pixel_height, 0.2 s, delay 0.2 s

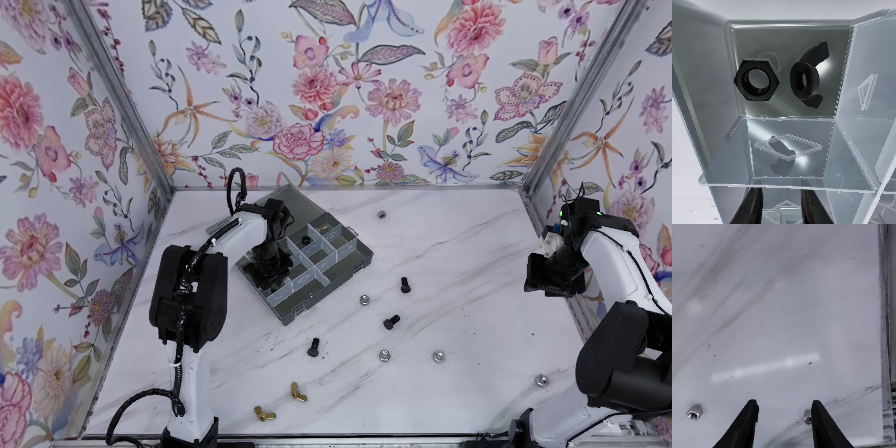R 434 732 429, 0 99 13, 97 3 -25, 40. L -164 825 495, -1 100 -4, 76 4 64, 29. Camera 870, -1 76 64, 100 1 0

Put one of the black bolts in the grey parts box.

R538289138500500500499 L292297101506558497505
